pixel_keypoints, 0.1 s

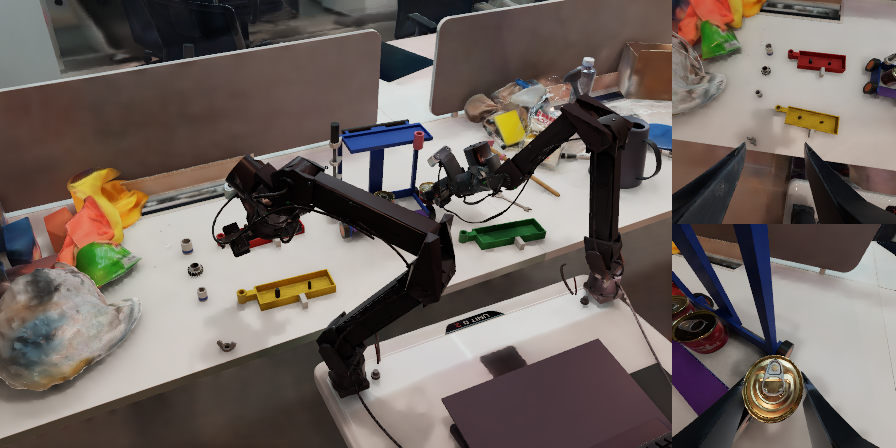R 243 -85 1563, -66 11 74, 62 -47 62, 53. L -148 32 1132, -31 36 88, 84 -34 43, 62. Camera 930, 0 -80 -60

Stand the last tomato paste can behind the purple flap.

R629438496584456496595440491 L435490500440516499403536501
